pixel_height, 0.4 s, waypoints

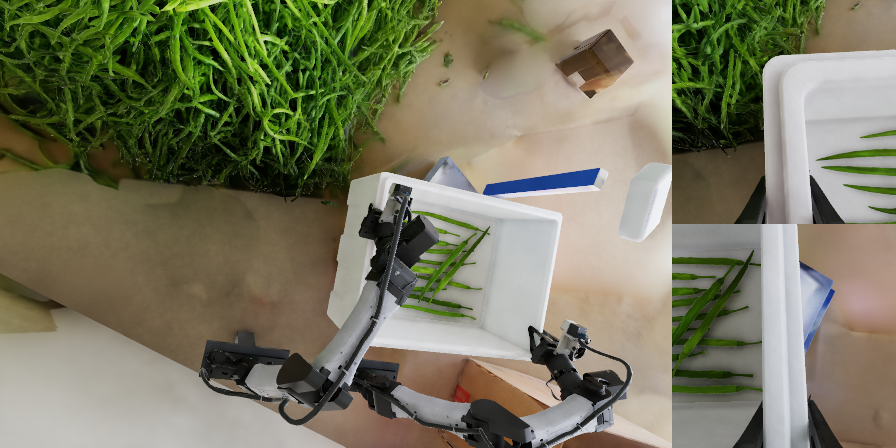R 809 821 -340, 13 83 55, 97 0 -23, 25. L 331 823 2, 14 82 56, 97 0 -23, 25. Camera 1189, 27 96 -4, 96 -27 0

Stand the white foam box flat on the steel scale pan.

R532330358501496503498 L373210358498495501498
